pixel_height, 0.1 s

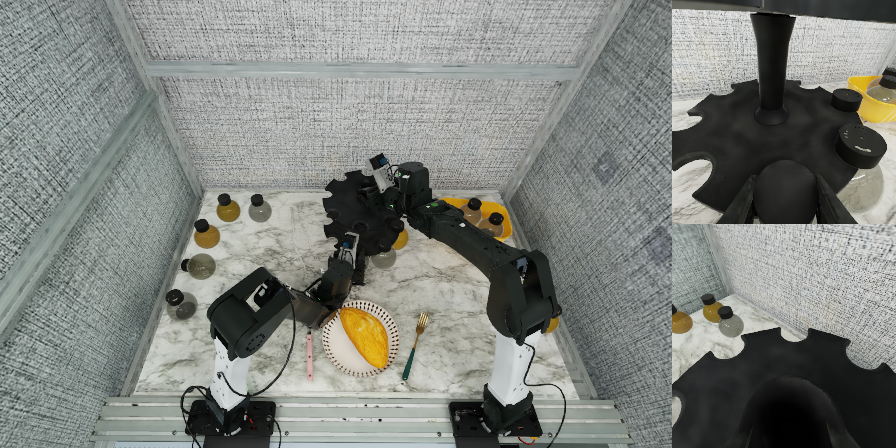R 84 636 644, -61 39 69, 76 1 65, 38. L 59 764 527, 35 20 92, 94 -6 -34, 40. Camera 888, 0 77 63, 100 0 0

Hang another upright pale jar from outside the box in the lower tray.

R365189252500500500494 L354249124499487501495
